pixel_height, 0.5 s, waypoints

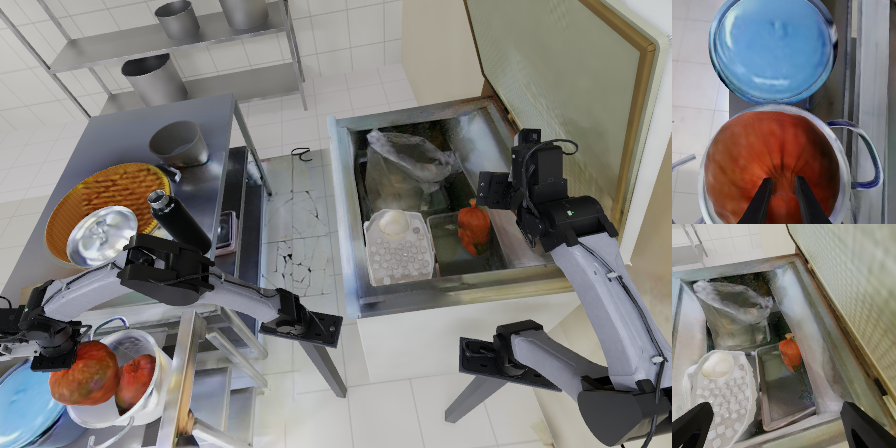R 287 566 483, 16 57 81, 98 -1 -19, 92. L -715 726 211, -52 85 -10, -19 0 98, 18. Camera 1222, -10 80 59, 99 13 0

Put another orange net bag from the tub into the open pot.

R509183656 L062363488499497506482
